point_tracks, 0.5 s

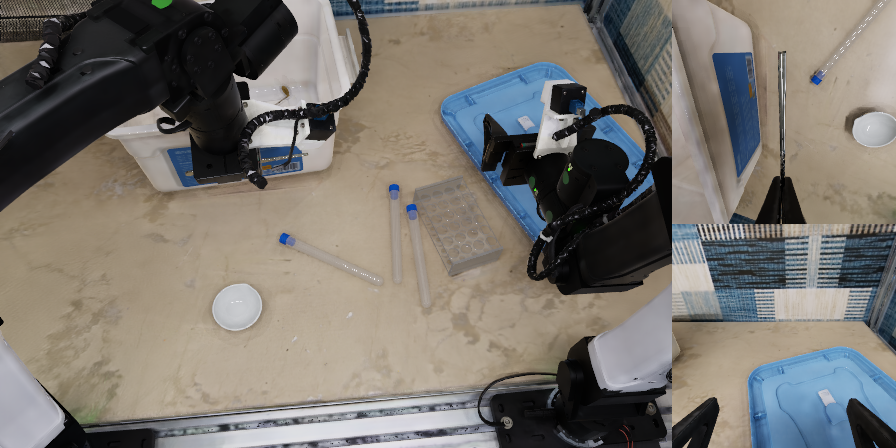R 257 -142 767, -13 -78 61, 99 -10 9, 94. L -116 -72 649, -1 27 96, 15 95 -27, 3. Camera 714, 0 -51 -86
0: (555.7, 185.3, 0.694)
1: (483.0, 123.7, 0.762)
2: (562.9, 117.2, 0.772)
10: (214.6, 114.5, 0.534)
11: (236.7, 171.0, 0.646)
12: (234.6, 153.1, 0.652)

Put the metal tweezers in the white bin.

0: (555.6, 185.4, 0.694)
1: (483.1, 123.7, 0.762)
2: (563.0, 117.1, 0.772)
10: (198.6, 61.7, 0.547)
11: (218.9, 118.6, 0.662)
12: (214.7, 103.4, 0.666)
